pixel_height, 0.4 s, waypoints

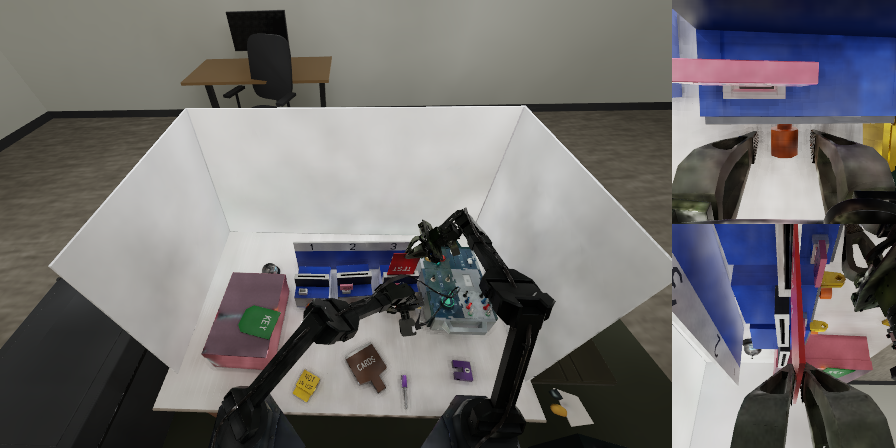R 217 762 584, -64 77 -2, 3 0 -100, 3. L 203 974 502, 8 96 26, 99 -9 5, 44. Camera 1010, -2 72 69, 100 3 0

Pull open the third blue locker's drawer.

R406253256499508500497 L398308036500500500461
